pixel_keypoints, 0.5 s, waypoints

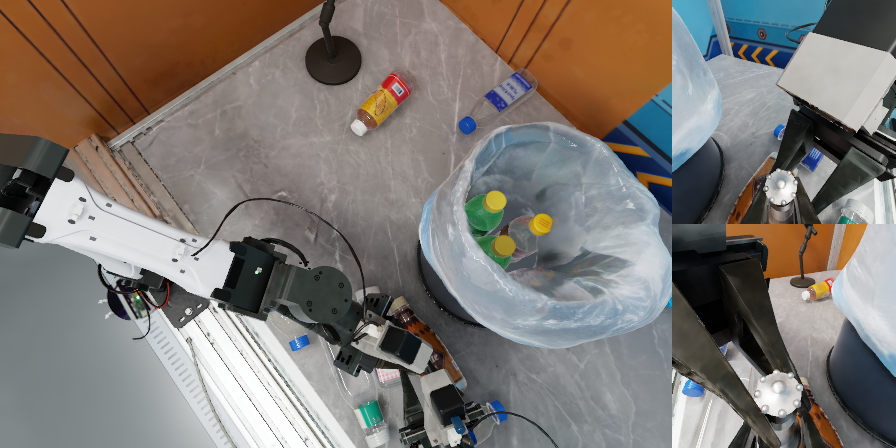R 104 189 576, -31 -77 56, 95 -31 10, 29. L 101 176 547, 84 51 17, -46 84 -28, 16. Camera 747, 0 -30 -96

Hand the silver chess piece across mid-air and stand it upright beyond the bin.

R618852502562720502591703502 L498637501568737497587673508
